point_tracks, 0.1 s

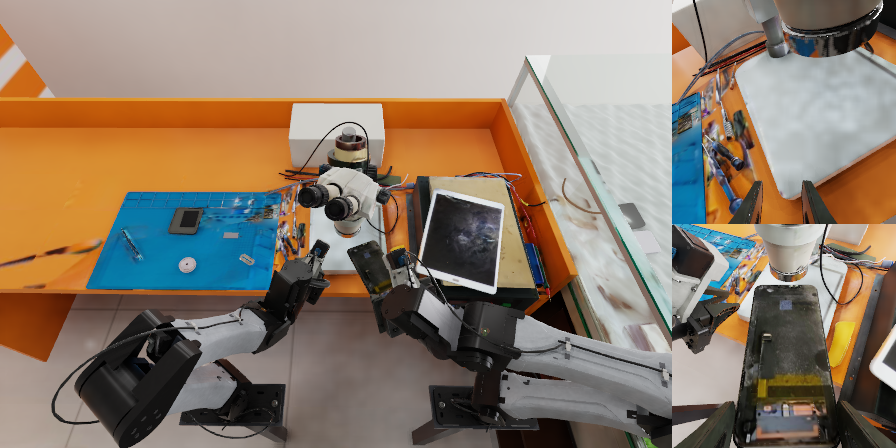R 107 134 709, -30 -20 93, 92 -31 22, 71. L -57 94 862, 25 -42 87, 87 49 -1, 28. Camera 841, -1 -57 -82
0: (422.5, 320.4, 0.596)
1: (369.6, 301.1, 0.698)
2: (411.1, 284.5, 0.719)
10: (294.4, 293.1, 0.757)
11: (320.9, 268.6, 0.862)
12: (303.3, 258.6, 0.863)

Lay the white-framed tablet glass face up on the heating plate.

0: (408.2, 325.4, 0.635)
1: (365.3, 305.8, 0.742)
2: (400.6, 292.6, 0.756)
10: (288.3, 283.7, 0.749)
11: (311.4, 257.4, 0.856)
12: (292.8, 250.6, 0.856)
